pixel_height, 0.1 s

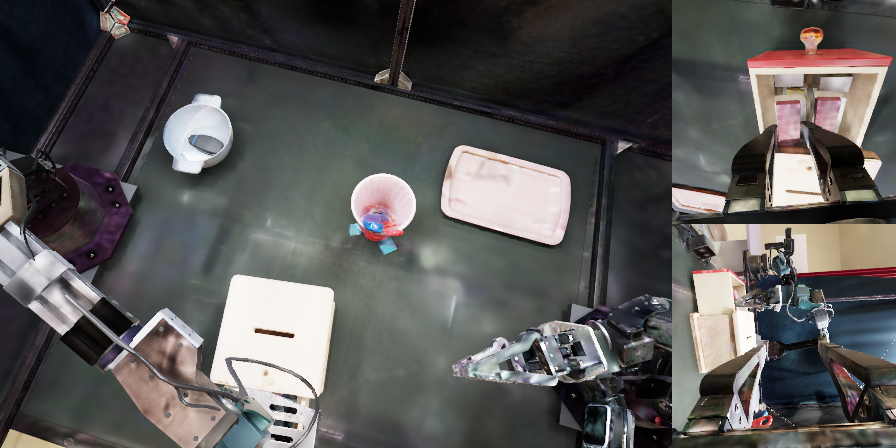R 146 497 3, -97 1 -24, -1 -100 0, 58. L -77 625 -46, 15 99 -5, -98 15 13, 24. Camera 723, 0 94 33, 100 0 0

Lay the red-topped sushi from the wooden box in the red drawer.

R470371225500500500499 L278409090500501501489
